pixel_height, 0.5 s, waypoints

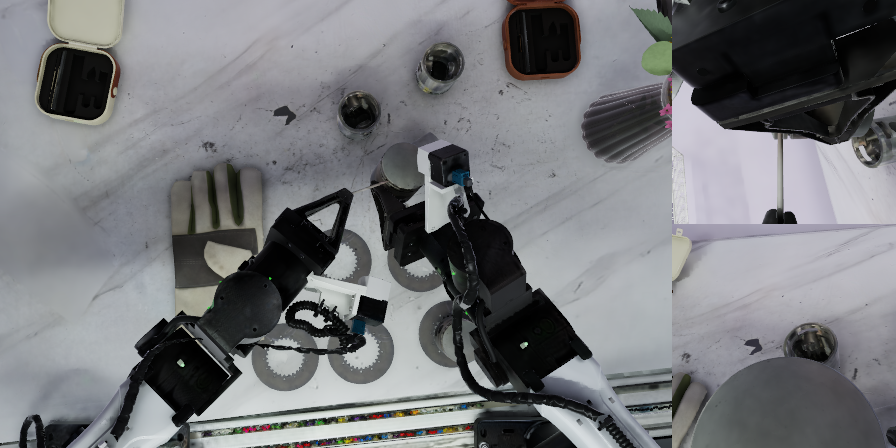R 91 701 84, -44 52 73, 90 26 36, 57. L 18 648 56, 61 31 73, -19 95 -25, 2. Camera 865, 2 100 5, 100 -2 0

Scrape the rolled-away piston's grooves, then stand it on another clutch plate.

R400183164500499500460 L340200217500498500498
